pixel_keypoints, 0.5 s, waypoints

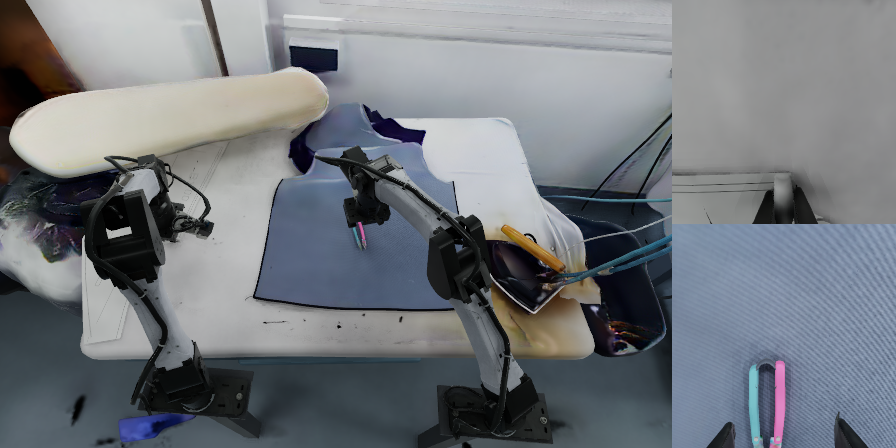R 70 -7 1058, -3 37 93, 97 -20 12, 54. L -420 33 1065, -10 53 84, -11 84 -54, 9. Camera 934, 1 -54 -84

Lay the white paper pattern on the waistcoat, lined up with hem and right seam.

R527473498507506498538497498 L327481500338524502339514498
